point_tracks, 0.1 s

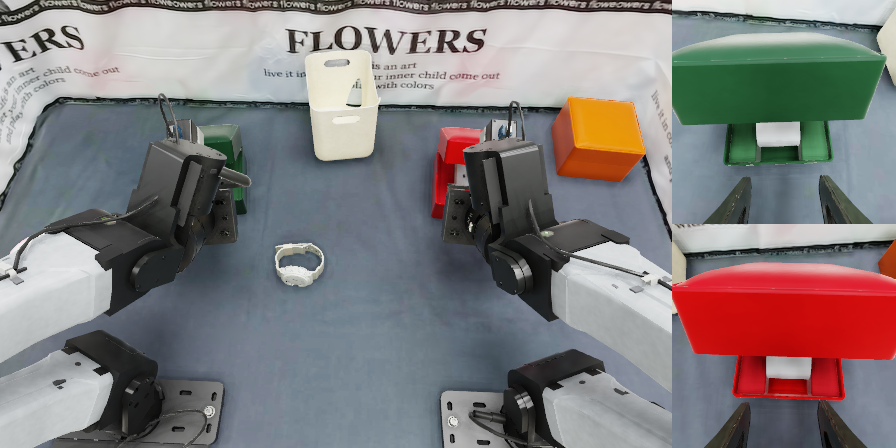R 185 -28 635, 8 -27 96, 99 9 -6, 50. L -175 -28 638, -5 -27 96, 100 -7 3, 49. Camera 607, -1 -51 -86
0: (496.2, 227.8, 0.520)
1: (448.0, 201.1, 0.637)
2: (500.4, 205.4, 0.633)
10: (183.3, 227.6, 0.523)
11: (232.3, 201.3, 0.639)
12: (180.7, 205.0, 0.637)

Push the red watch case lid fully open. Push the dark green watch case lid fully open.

0: (493.9, 228.2, 0.520)
1: (448.1, 200.3, 0.638)
2: (500.9, 205.2, 0.632)
10: (181.6, 230.1, 0.524)
11: (230.2, 203.2, 0.641)
12: (177.8, 206.9, 0.638)
